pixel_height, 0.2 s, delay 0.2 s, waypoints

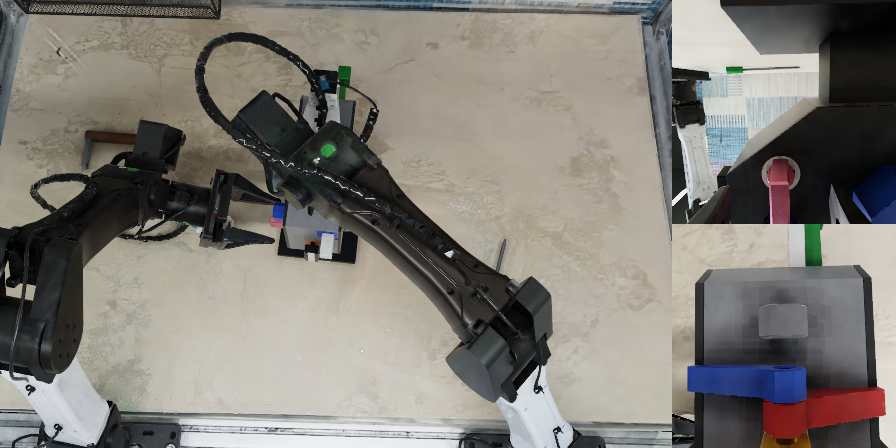R -13 804 344, 6 87 48, 99 -1 -12, 76. L -92 893 289, 95 28 -11, 12 -2 99, 53. Camera 1002, 1 95 30, 100 -1 0

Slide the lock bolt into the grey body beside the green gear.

R321161198501501499459 L255217113498500498501
